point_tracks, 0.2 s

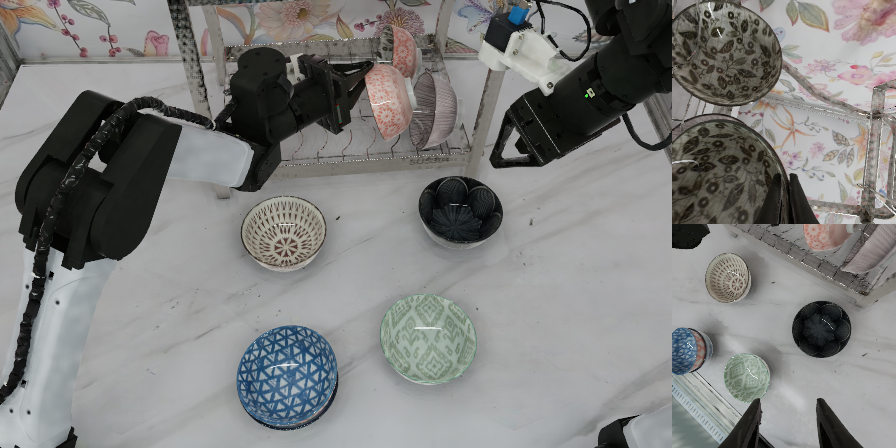R 185 -76 617, -39 34 86, 77 -38 50, 40. L 42 -217 832, 77 -51 38, -15 -72 -68, 8. Camera 708, 0 -58 -81
0: (601.3, 89.4, 0.515)
1: (494.6, 160.6, 0.602)
2: (530.5, 142.1, 0.633)
10: (298.2, 107.2, 0.786)
11: (364.7, 61.1, 0.822)
12: (366.9, 78.7, 0.841)

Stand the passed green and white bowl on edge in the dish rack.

0: (601.3, 89.3, 0.515)
1: (494.6, 160.7, 0.602)
2: (530.6, 142.2, 0.633)
10: (297.1, 117.0, 0.795)
11: (362.6, 75.2, 0.838)
12: (364.0, 87.7, 0.851)
